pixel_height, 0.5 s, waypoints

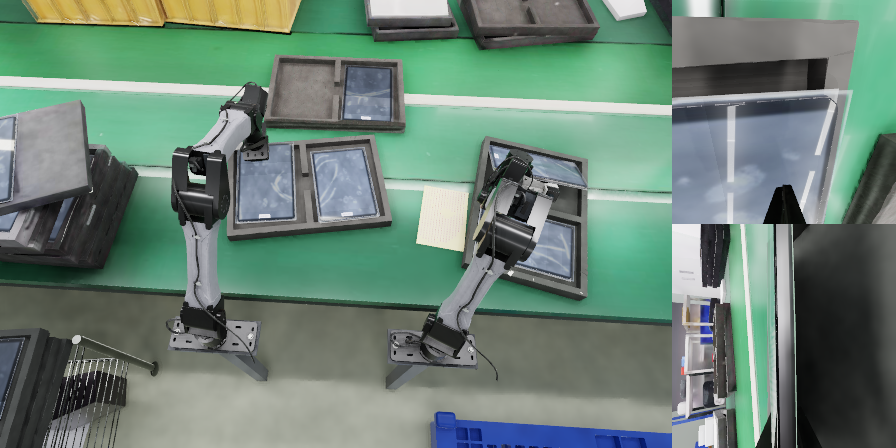R 529 887 645, 65 42 64, -13 88 -45, 9. L -210 909 722, -3 95 32, -9 -32 94, 0. Camera 963, 1 88 47, 100 -1 0

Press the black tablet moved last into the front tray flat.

R517181038495499505513 L259148063503499498500
